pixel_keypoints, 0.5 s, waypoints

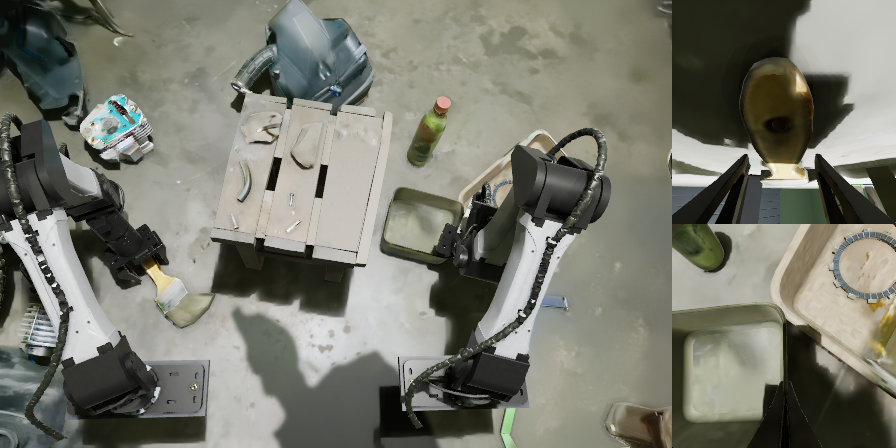R 275 31 1029, 7 -16 98, 94 33 -1, 3. L -410 98 998, 19 61 77, 77 -58 27, 67. Camera 1020, 7 -33 -94

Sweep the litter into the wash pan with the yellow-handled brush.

R631538500616519500623521500 L287517501332547501300579504
